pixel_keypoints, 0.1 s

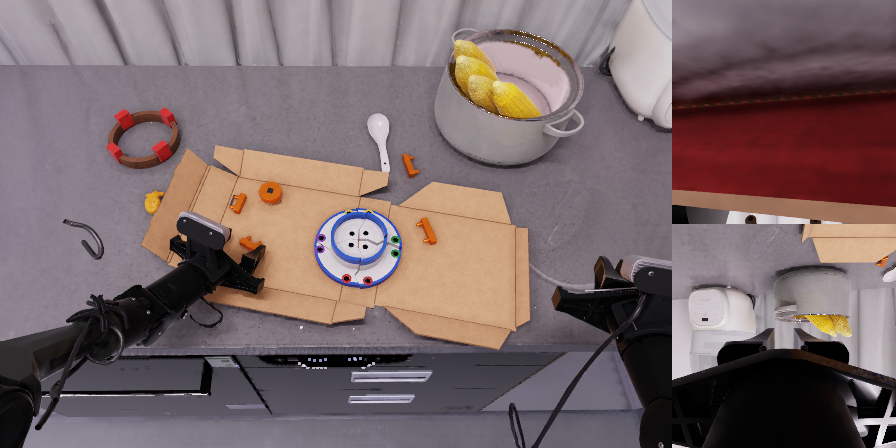R 336 56 564, 17 -56 81, -98 -17 9, 17. L -156 34 775, 41 -39 83, -88 -40 25, 62. Camera 711, 0 -52 -85

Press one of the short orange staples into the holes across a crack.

R812682500788572500761565500 L365583511390515510432548508
